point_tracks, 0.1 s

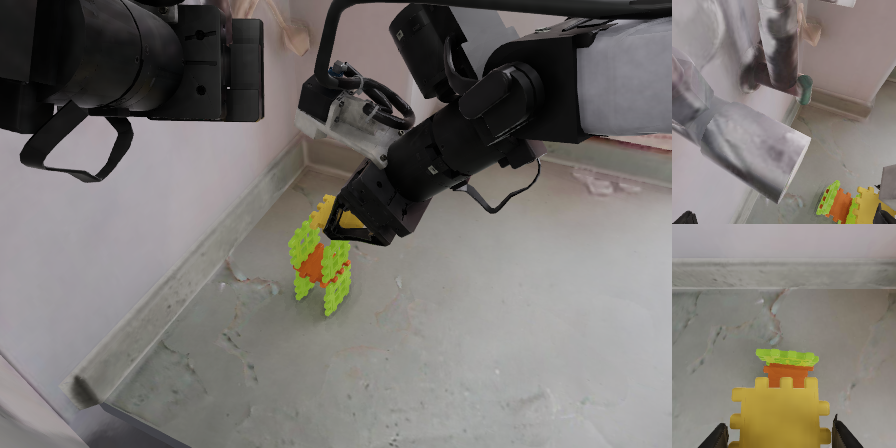R 12 -13 486, -58 34 74, 44 -63 64, 54. L -113 -112 374, 6 -20 98, 100 3 -5, 92. Camera 494, -2 -71 -70
0: (435.5, 157.2, 0.398)
1: (330.9, 234.9, 0.463)
2: (362.6, 189.0, 0.510)
10: (107.4, 55.3, 0.257)
11: (260.2, 78.9, 0.371)
12: (116.8, 76.1, 0.377)

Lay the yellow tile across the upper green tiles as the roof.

0: (411.5, 149.4, 0.406)
1: (315.1, 220.8, 0.478)
2: (349.7, 181.6, 0.520)
10: (107.5, 55.5, 0.257)
11: (260.3, 78.9, 0.371)
12: (116.9, 76.0, 0.377)
